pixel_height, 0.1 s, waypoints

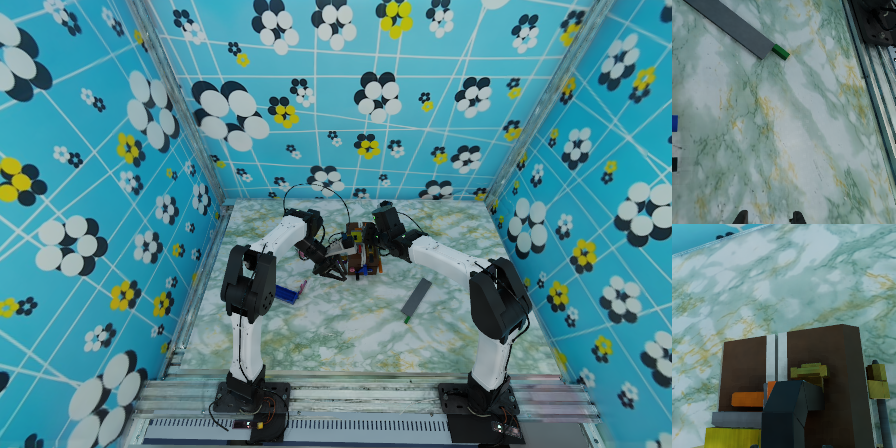R 105 739 582, -30 65 69, 92 39 2, 28. L 15 745 422, 71 61 -35, -14 -37 -92, 21. Camera 883, -1 77 64, 100 1 0

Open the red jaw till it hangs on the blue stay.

R369231152502500501501 L343275138500500500501
